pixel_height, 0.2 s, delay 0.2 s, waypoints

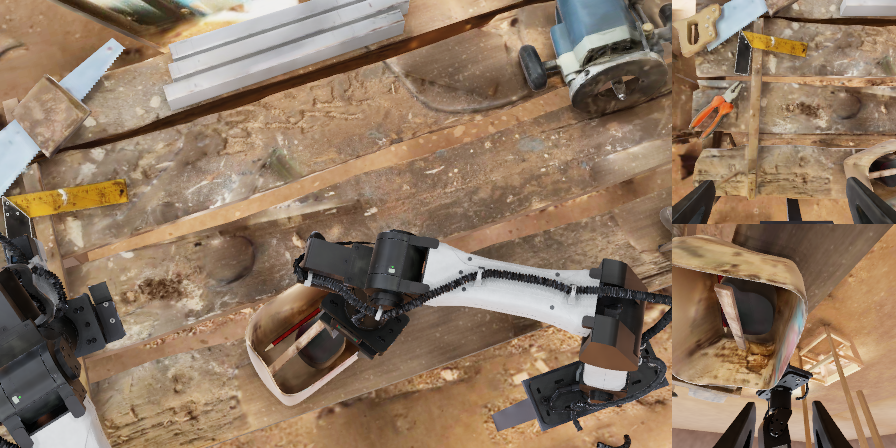R 19 1131 189, -21 94 -26, 79 1 -62, 40. L -325 987 196, -16 87 46, 94 -1 34, 94. Camera 1299, 0 95 30, 100 0 0

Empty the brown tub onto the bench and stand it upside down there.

R354341167500499498499
